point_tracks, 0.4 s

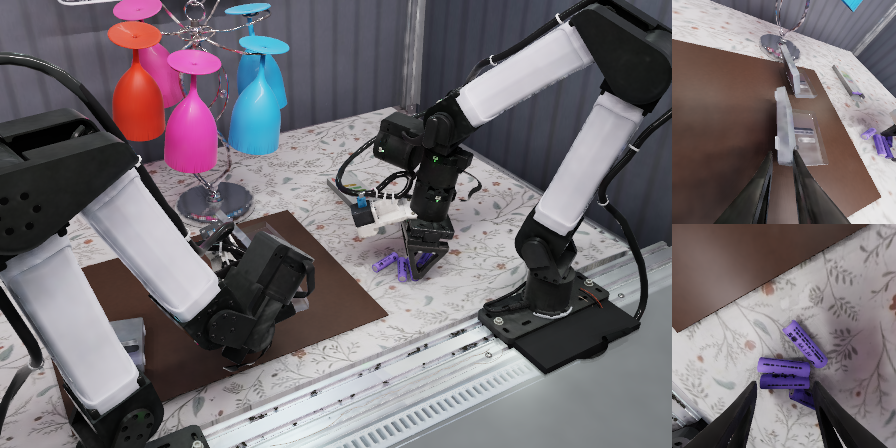R 123 57 1029, -16 84 52, -6 -53 85, 56. L -118 100 905, -12 -7 99, 90 -43 8, 19. Camera 621, 0 -84 -54
0: (433.2, 194.1, 0.967)
1: (418.9, 275.1, 0.997)
2: (411.3, 247.0, 1.061)
10: (248.9, 315.1, 0.786)
11: (262.6, 290.5, 0.906)
12: (236.7, 303.1, 0.903)

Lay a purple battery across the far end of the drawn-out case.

0: (434.0, 187.5, 0.961)
1: (418.9, 266.7, 0.997)
2: (412.5, 243.7, 1.050)
10: (257.2, 309.7, 0.789)
11: (266.0, 283.1, 0.908)
12: (244.3, 296.1, 0.906)
